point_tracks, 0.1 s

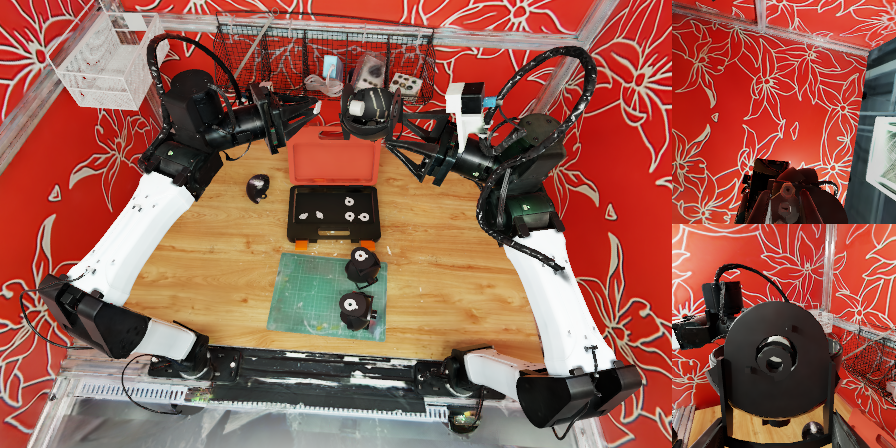R 101 -143 560, -92 -37 10, 37 -77 52, 59. L -43 -198 609, 92 -32 21, -7 -67 -74, 17. Camera 897, 2 -54 -84
0: (473.8, 159.7, 0.548)
1: (393.0, 149.4, 0.540)
2: (406.8, 117.1, 0.580)
10: (241.9, 126.1, 0.584)
11: (309.5, 97.6, 0.595)
12: (312.1, 117.1, 0.622)

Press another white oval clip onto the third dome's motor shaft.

0: (473.9, 159.7, 0.548)
1: (394.2, 146.8, 0.542)
2: (406.0, 119.3, 0.577)
10: (243.9, 124.9, 0.551)
11: (315.2, 92.5, 0.552)
12: (318.8, 110.1, 0.576)
